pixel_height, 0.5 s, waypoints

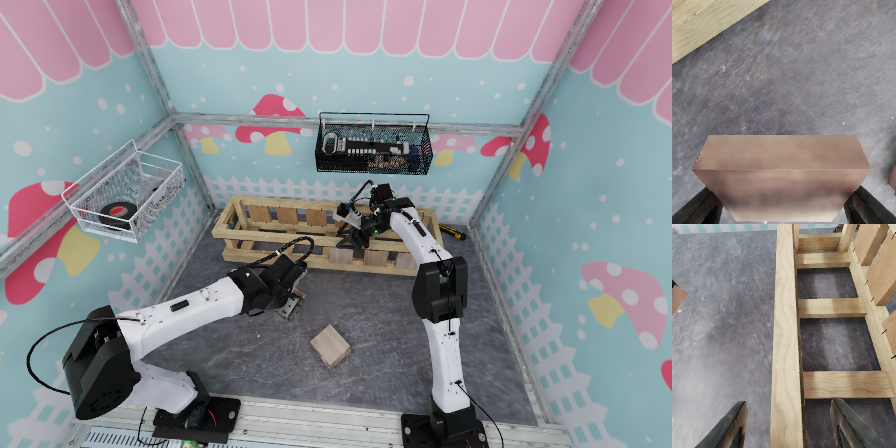R 22 644 563, -81 58 7, 9 1 100, 57. L -135 709 385, 11 89 44, 84 15 -52, 77. Camera 824, 1 72 70, 100 -1 0

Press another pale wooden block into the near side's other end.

R341238180500500500501 L270277141538493480459
